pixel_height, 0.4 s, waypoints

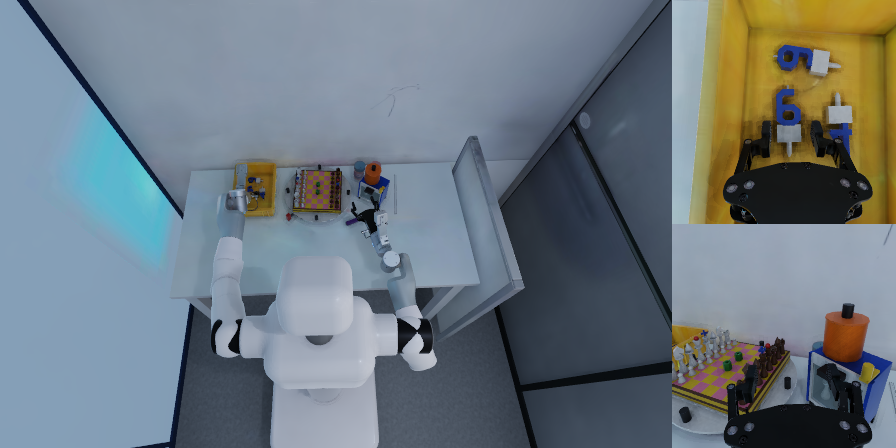R 120 1166 721, -34 -6 94, 94 -1 34, 70. L -360 1313 856, -6 77 64, 100 0 9, 40. Camera 1339, 1 88 47, 100 -1 0

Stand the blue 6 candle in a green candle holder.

R356200193481489506452 L250194020500500500460
